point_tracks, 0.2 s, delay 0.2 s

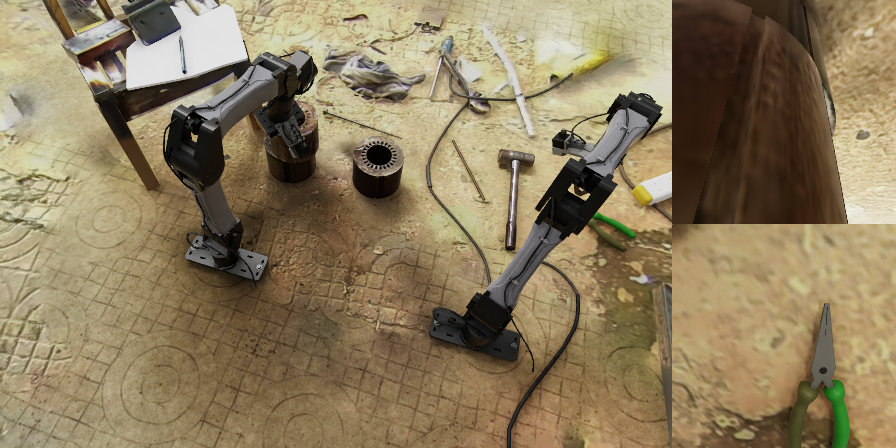R 595 -98 1204, 1 51 86, 69 -63 36, 58. L -148 -234 1257, -17 27 95, -81 51 -29, 38. Camera 1135, 0 -52 -86
0: (608.1, 151.2, 1.101)
1: (577.0, 193.0, 1.190)
2: (593.6, 173.3, 1.219)
10: (279.7, 106.3, 1.143)
11: (266.6, 135.3, 1.248)
12: (286.4, 124.6, 1.265)

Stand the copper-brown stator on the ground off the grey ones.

0: (608.2, 151.0, 1.101)
1: (577.3, 192.7, 1.190)
2: (593.7, 173.3, 1.218)
10: (283.8, 107.7, 1.129)
11: (278.4, 135.1, 1.240)
12: (284.8, 130.9, 1.246)
